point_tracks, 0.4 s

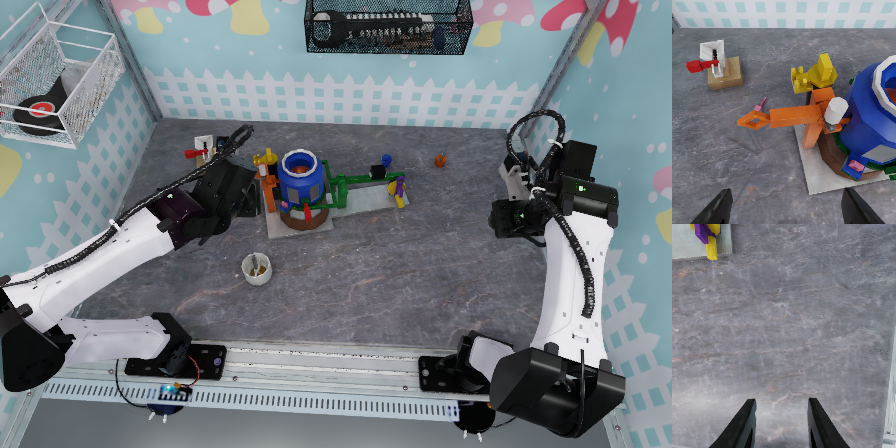R 319 -5 748, -6 8 100, 100 -7 7, 32. L -202 -72 791, -4 -33 94, 100 0 4, 65. Camera 845, 1 -56 -83
0: (536.8, 215.0, 0.628)
1: (487.9, 222.2, 0.746)
2: (513.8, 220.3, 0.750)
10: (223.4, 205.6, 0.678)
11: (258.1, 189.1, 0.793)
12: (216.3, 188.8, 0.789)

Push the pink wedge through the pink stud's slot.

0: (536.7, 215.0, 0.628)
1: (487.6, 222.2, 0.746)
2: (514.1, 220.3, 0.749)
10: (198.1, 203.7, 0.706)
11: (242.1, 195.0, 0.818)
12: (207.8, 188.9, 0.825)
